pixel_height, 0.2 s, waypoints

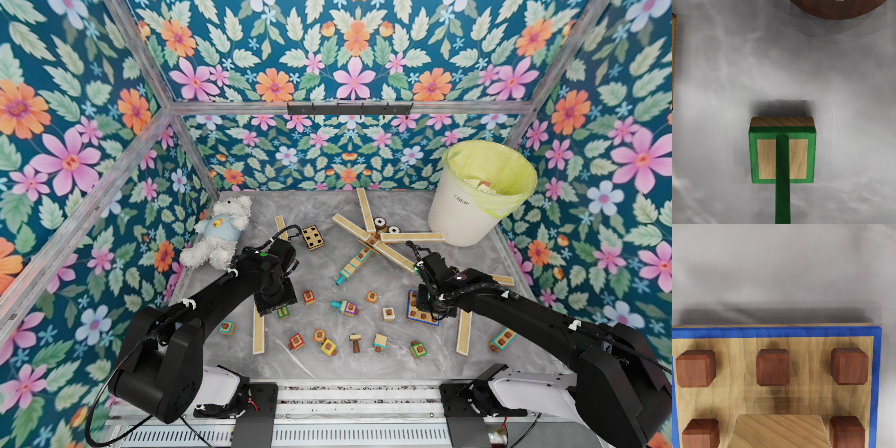R 277 736 278, 7 97 23, 97 0 -26, 31. L -163 727 270, 0 100 0, 92 -1 39, 56. Camera 799, 0 78 62, 100 0 0

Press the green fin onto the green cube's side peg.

R427305059505499503469 L282310023500499500501
